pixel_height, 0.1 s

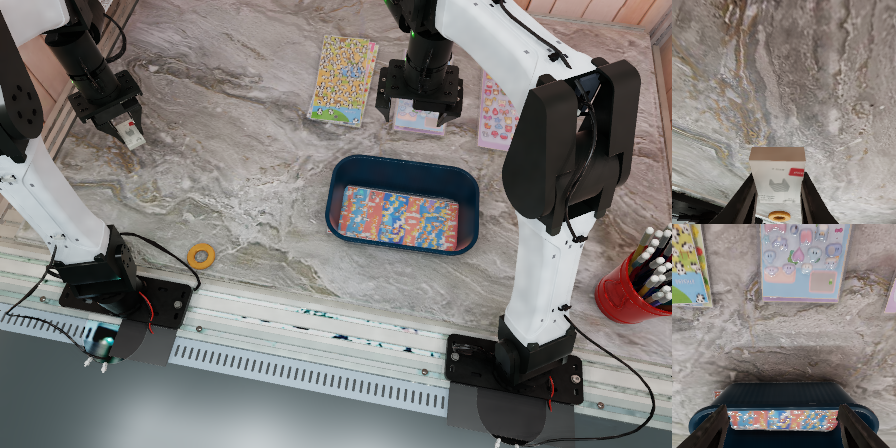R 127 602 473, 2 100 4, 99 -1 -15, 79. L -357 662 485, 10 98 -15, 82 0 58, 30. Camera 725, 0 91 42, 100 0 0

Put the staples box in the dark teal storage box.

R417113133502498500501 L135133067501504500495
